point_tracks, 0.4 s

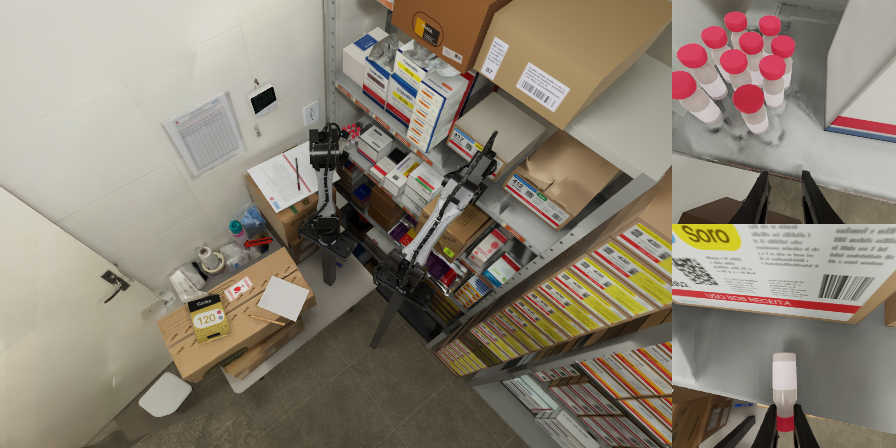R 391 -123 1191, 34 -18 93, 79 59 -17, 13. L 37 -301 1698, 48 -30 82, 81 51 -29, 25. Camera 1407, 0 -44 -90
0: (465.4, 186.6, 1.080)
1: (462.1, 179.7, 1.194)
2: (471.5, 186.1, 1.189)
10: (330.9, 158.1, 1.599)
11: (349.1, 155.9, 1.691)
12: (340.4, 151.0, 1.704)

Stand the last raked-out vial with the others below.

0: (452.2, 181.1, 1.076)
1: (447.5, 171.0, 1.187)
2: (454.0, 177.7, 1.188)
10: (331.2, 155.5, 1.536)
11: (351.3, 149.3, 1.618)
12: (342.8, 142.8, 1.626)
